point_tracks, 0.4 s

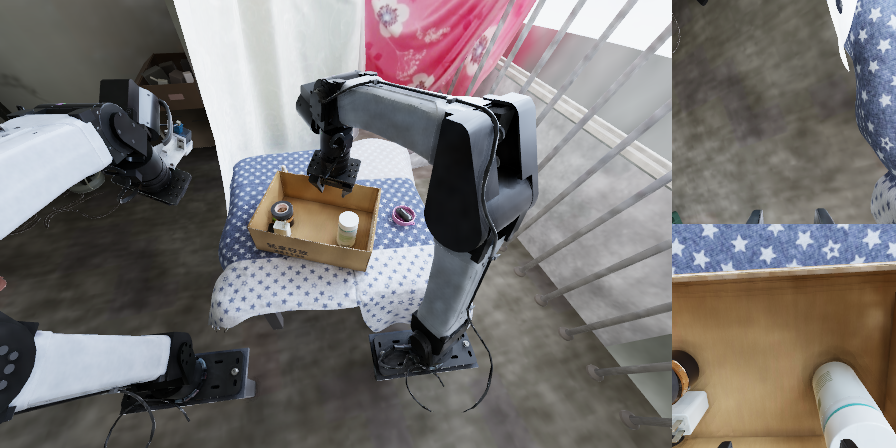R -7 -81 581, -4 45 89, 96 26 -9, 51. L -357 -67 512, -36 18 91, 89 37 28, 27. Camera 580, 4 -59 -80
0: (335.2, 154.9, 0.474)
1: (319.0, 186.4, 0.584)
2: (347.4, 193.9, 0.578)
10: (147.2, 170.6, 0.402)
11: (178.9, 196.9, 0.519)
12: (155.0, 187.9, 0.506)

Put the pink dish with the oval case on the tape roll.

0: (364.0, 154.9, 0.471)
1: (341.2, 185.7, 0.581)
2: (370.1, 192.7, 0.578)
10: (147.1, 170.6, 0.402)
11: (178.8, 197.0, 0.519)
12: (154.9, 188.0, 0.506)
